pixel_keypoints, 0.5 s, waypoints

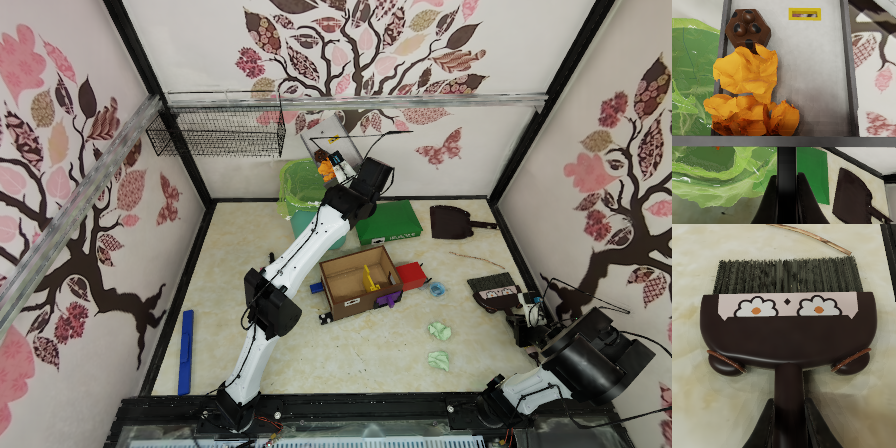R 526 282 900, -13 -15 98, 98 -14 11, 22. L 46 -105 834, -7 -35 93, 86 -49 -12, 12. Camera 889, -1 -64 -76

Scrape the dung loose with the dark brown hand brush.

R708673500664644498686639502 L519464498519441497513447497
